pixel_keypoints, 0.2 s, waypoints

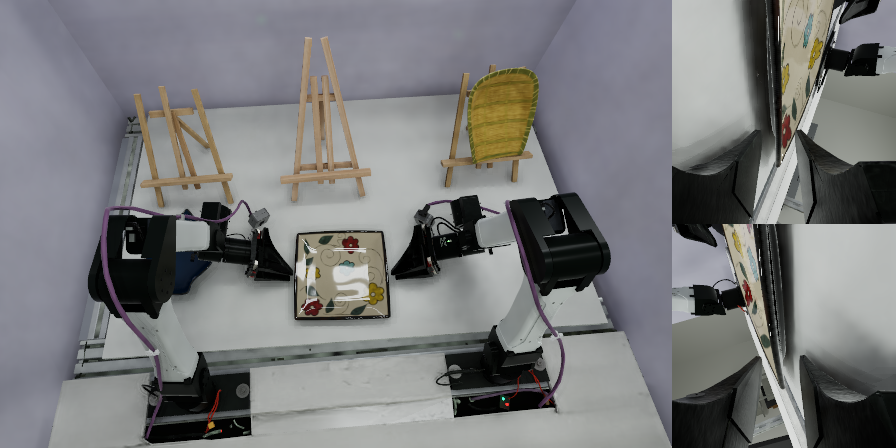R 143 105 917, -92 21 32, 38 46 80, 30. L -114 111 915, 93 16 33, 36 -45 -82, 28. Camera 884, -1 -47 -88

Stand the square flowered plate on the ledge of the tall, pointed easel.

R608554504552562501559575507 L405563502460567506455577500
